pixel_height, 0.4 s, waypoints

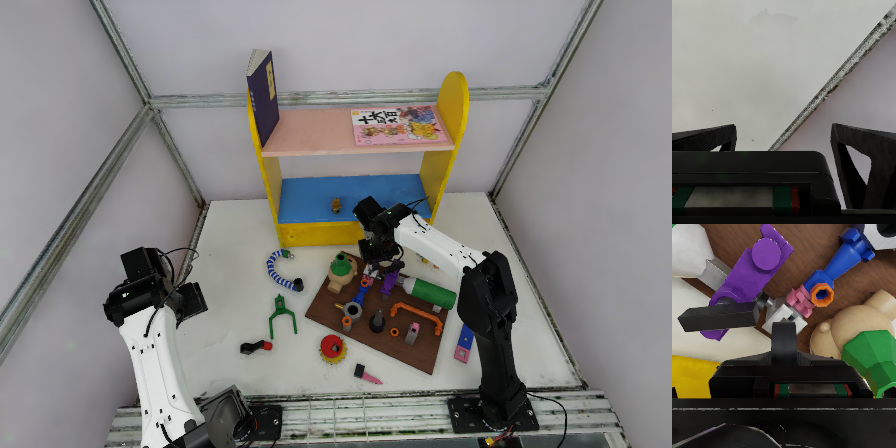R 99 761 513, -7 96 25, -96 0 -27, 22. L -363 659 305, -23 91 34, -86 -3 -50, 70. Camera 877, -1 76 65, 100 2 0

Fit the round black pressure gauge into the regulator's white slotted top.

R372260106498424499489 L182310219500500500501
